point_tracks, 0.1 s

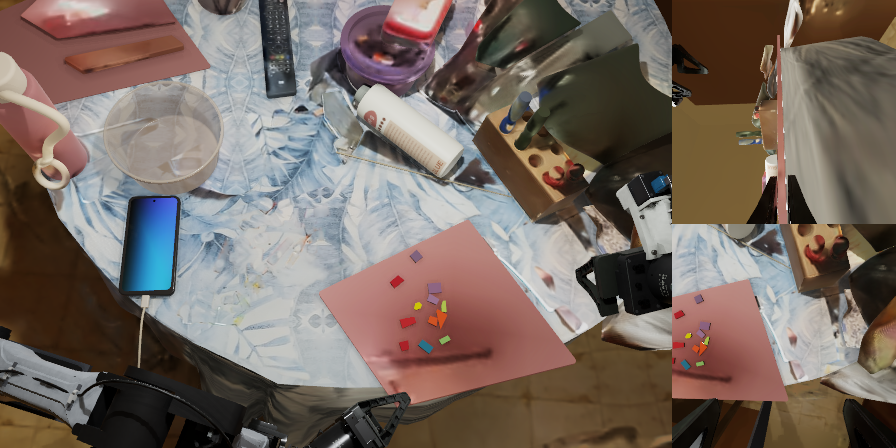R 344 54 714, -18 -4 98, 97 -20 17, 91. L 93 251 830, 81 -50 30, -11 38 92, 9. Camera 856, 8 -38 -92
0: (694.2, 281.2, 0.596)
1: (576.7, 277.8, 0.704)
2: (656.8, 258.9, 0.723)
10: (332.4, 452.9, 0.794)
11: (399.0, 401.8, 0.843)
12: (403.4, 399.8, 0.817)

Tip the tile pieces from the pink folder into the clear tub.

0: (694.2, 280.9, 0.596)
1: (576.2, 277.9, 0.704)
2: (657.3, 258.8, 0.723)
10: (332.6, 452.9, 0.793)
11: (399.8, 401.5, 0.839)
12: (402.9, 400.1, 0.821)
